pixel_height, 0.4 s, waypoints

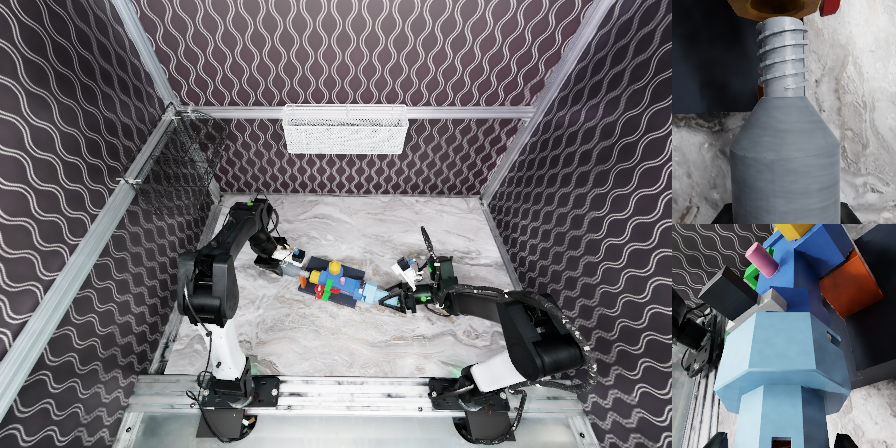R 139 788 338, -96 30 3, 22 65 72, 50. L -171 780 440, 32 94 -11, -31 0 -95, 44. Camera 890, 0 79 62, 100 0 0

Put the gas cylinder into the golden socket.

R384298102500500500502 L285267106499499499456
